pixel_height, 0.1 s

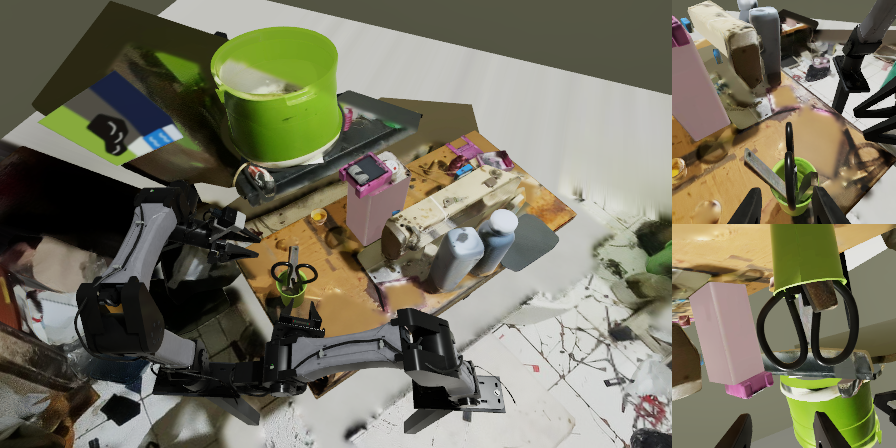R -76 803 319, 3 37 93, -97 -21 11, 40. L -183 737 432, 92 40 -4, -6 4 -100, 34. Camera 993, 0 83 56, 100 0 0

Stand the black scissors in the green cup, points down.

R302306190500500500499 L253247261497500498501
